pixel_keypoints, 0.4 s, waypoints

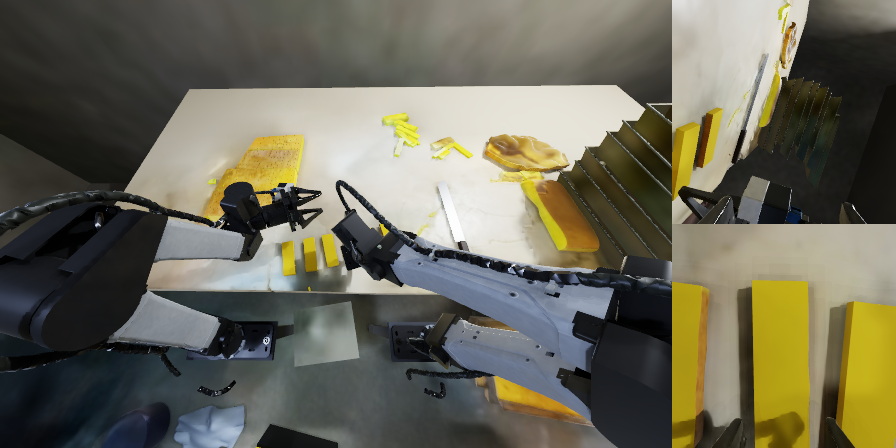R 59 79 558, -10 7 99, 96 -26 11, 46. L -49 -57 509, 92 -29 27, 0 -69 -73, 58. Camera 571, -1 -46 -89

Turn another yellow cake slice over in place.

R526541548505540536528530539 L438487500481449494483485505
